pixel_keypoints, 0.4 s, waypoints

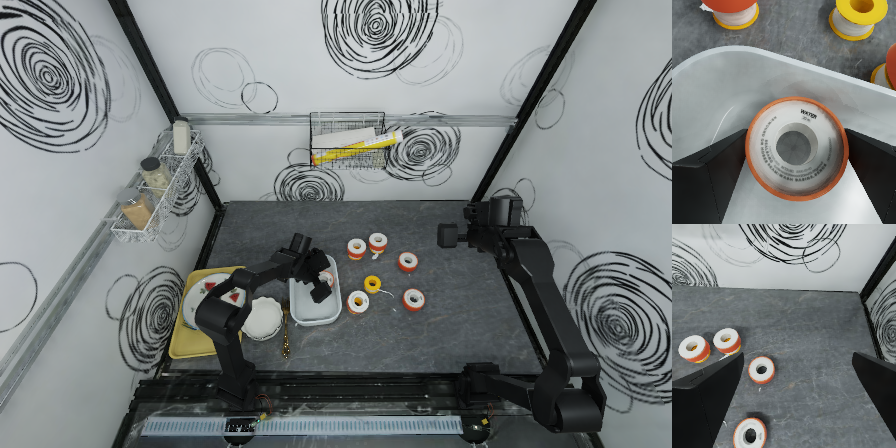R 346 14 758, -4 -18 98, 100 -4 4, 85. L -44 190 952, 51 35 79, 45 68 -59, 66. Camera 896, 0 -64 -77

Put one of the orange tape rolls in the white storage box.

R650523500606509500643506500 L467573507494601501481566510
